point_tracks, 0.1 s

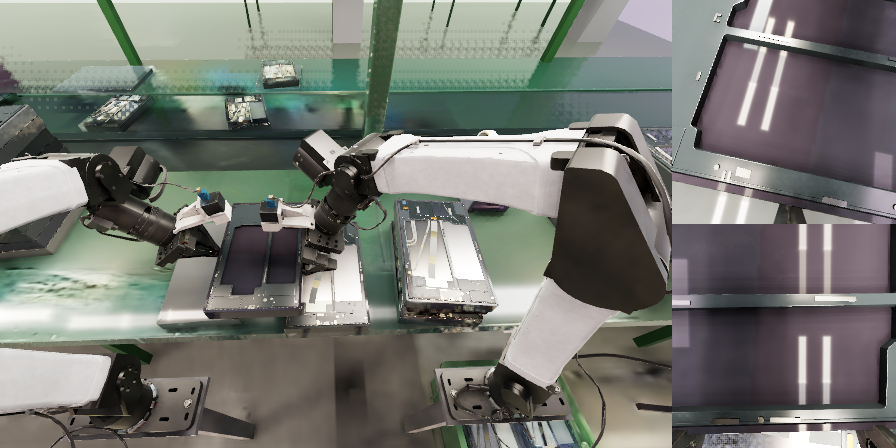R -57 50 541, -46 59 66, -4 -76 65, 95. L -233 55 532, 58 45 68, 23 71 -66, 0. Camera 557, 1 -64 -77
0: (334.9, 211.7, 0.462)
1: (306.2, 275.1, 0.504)
2: (308.0, 227.3, 0.579)
10: (151.9, 224.6, 0.451)
11: (215.7, 256.3, 0.526)
12: (216.4, 248.3, 0.539)

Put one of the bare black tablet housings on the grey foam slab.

0: (310.2, 202.0, 0.454)
1: (278.0, 264.4, 0.496)
2: (282.2, 215.7, 0.567)
10: (131.9, 222.8, 0.439)
11: (200.3, 257.5, 0.508)
12: (202.0, 249.3, 0.522)
